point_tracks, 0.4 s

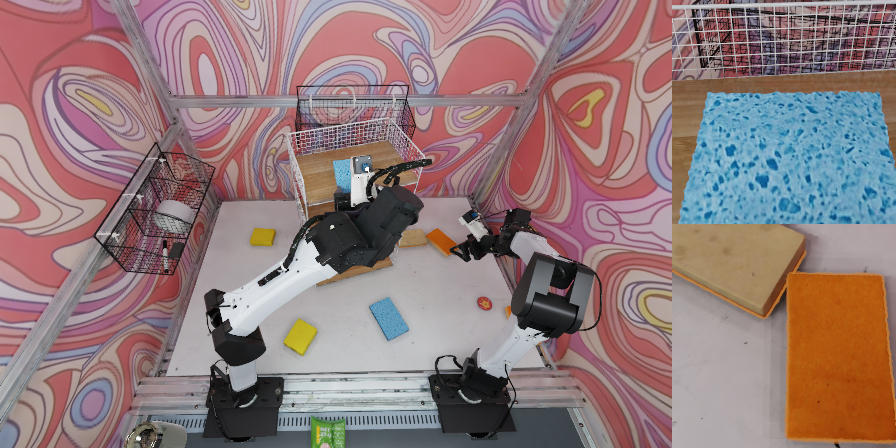R 428 66 943, -40 5 91, 81 -44 38, 91. L 41 -78 609, -15 -63 76, 99 -14 8, 65. Camera 884, 0 -64 -77
0: (494.5, 244.2, 0.833)
1: (451.1, 251.3, 0.922)
2: (472.1, 236.1, 0.964)
10: (367.9, 222.7, 0.517)
11: (373.7, 186.0, 0.612)
12: (335.6, 191.2, 0.605)

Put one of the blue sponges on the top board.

0: (494.4, 244.2, 0.833)
1: (451.1, 251.3, 0.922)
2: (472.0, 236.1, 0.964)
10: (361.9, 201.7, 0.558)
11: (360.6, 172.2, 0.653)
12: (341.6, 174.3, 0.649)
